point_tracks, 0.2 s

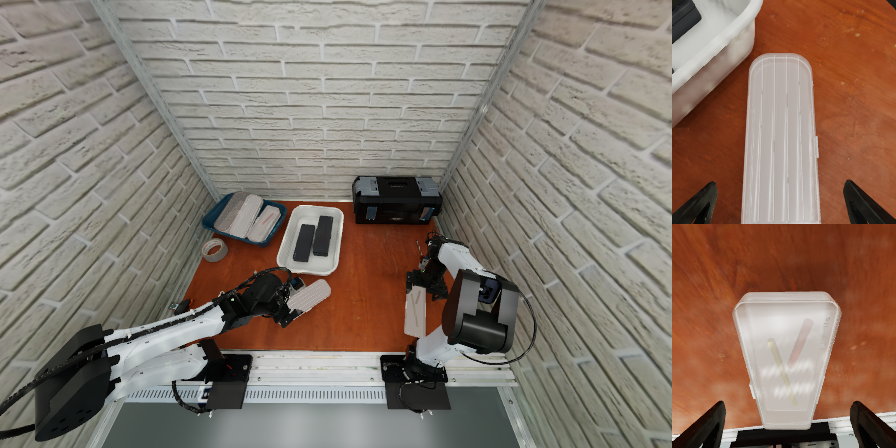R 309 257 740, -6 77 64, 96 21 -16, 88. L -150 274 717, 49 24 84, 57 64 -52, 93. Camera 800, 1 -63 -78
0: (432.4, 274.2, 0.663)
1: (405.3, 290.3, 0.749)
2: (435.8, 298.2, 0.731)
10: (267.3, 304.3, 0.617)
11: (301.2, 315.0, 0.688)
12: (286.6, 288.3, 0.746)

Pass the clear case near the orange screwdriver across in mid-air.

0: (432.0, 274.3, 0.668)
1: (405.2, 290.2, 0.753)
2: (435.3, 298.1, 0.735)
10: (267.3, 304.3, 0.617)
11: (301.2, 315.0, 0.688)
12: (286.5, 288.3, 0.746)
